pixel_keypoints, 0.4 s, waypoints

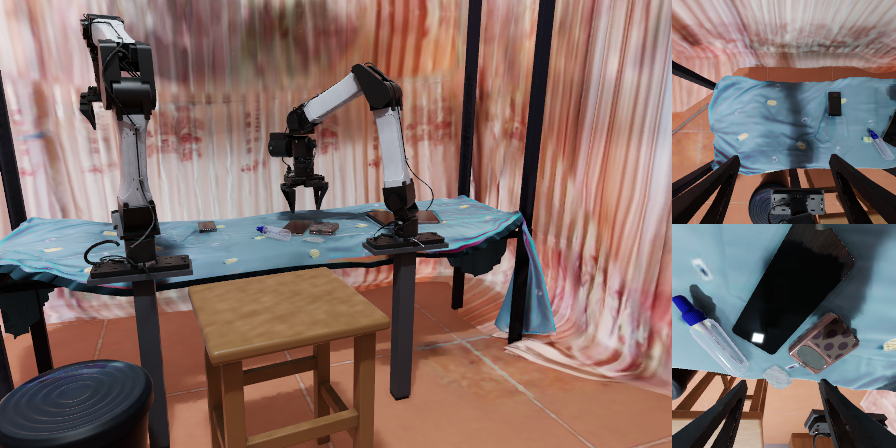R -88 -48 1360, 3 97 23, 88 -13 45, 77. L -562 -254 1207, -17 74 65, 94 -6 32, 95. Camera 367, 0 -97 -25

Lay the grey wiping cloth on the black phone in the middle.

R475414454468484443485474468 L275287500
